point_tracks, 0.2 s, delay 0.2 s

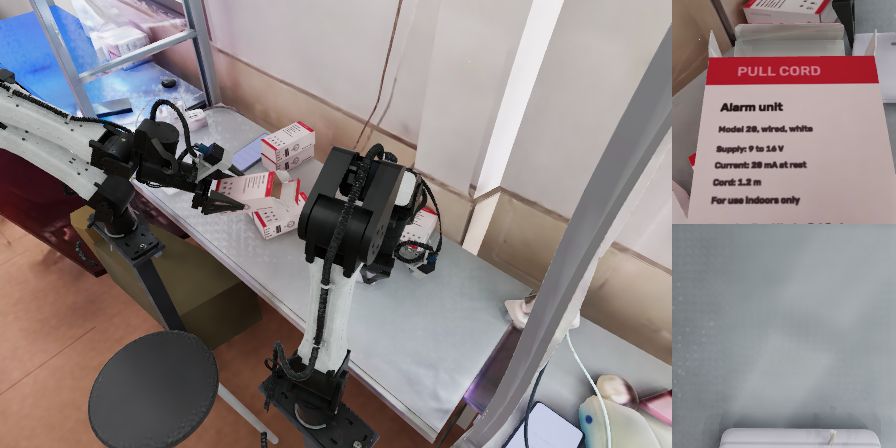R 75 96 913, -17 64 75, -26 70 -67, 54. L -199 -66 897, 92 25 31, -5 84 -53, 65. Camera 750, 0 -69 -73
0: (385.8, 233.8, 0.824)
1: (374.7, 256.0, 0.938)
2: (367.7, 282.7, 0.889)
10: (182.4, 175.8, 0.859)
11: (237.6, 209.1, 0.874)
12: (244.5, 176.4, 0.919)

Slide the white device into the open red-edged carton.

0: (385.2, 212.2, 0.786)
1: (374.0, 239.9, 0.897)
2: (368.0, 263.2, 0.854)
10: (182.4, 175.7, 0.859)
11: (237.8, 208.5, 0.874)
12: (244.4, 176.9, 0.919)
